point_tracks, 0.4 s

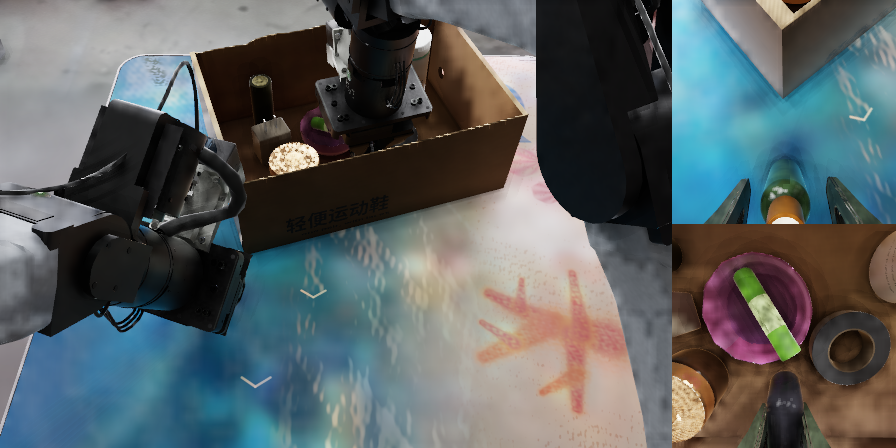R 31 -83 721, -6 48 88, 95 -24 20, 22. L -115 53 599, 17 16 97, 94 27 -21, 55. Camera 554, 0 -63 -78
0: (377.6, 73.2, 0.616)
1: (346.7, 152.1, 0.717)
2: (382.5, 143.8, 0.725)
10: (149.5, 269.7, 0.482)
11: (246.4, 294.7, 0.591)
12: (172.1, 270.6, 0.607)

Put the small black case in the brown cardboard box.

0: (376.7, 82.8, 0.625)
1: (354.3, 159.9, 0.726)
2: (376.9, 154.5, 0.732)
10: (151.9, 277.9, 0.489)
11: (244.9, 302.4, 0.598)
12: (171.2, 279.4, 0.613)
